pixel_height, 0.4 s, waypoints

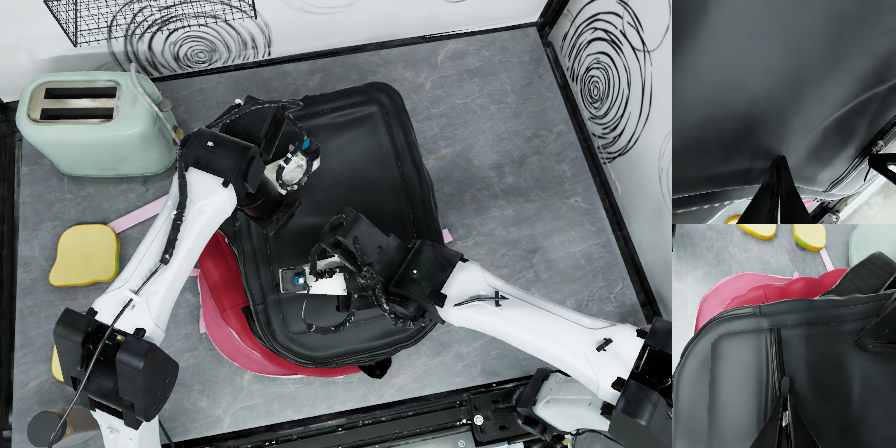R -11 761 179, -48 86 18, -9 -26 96, 7. L -88 750 275, 23 97 6, 75 -13 -65, 0. Camera 894, 0 95 33, 100 0 0

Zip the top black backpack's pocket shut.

R367268138502491502493 L277219131496500505500
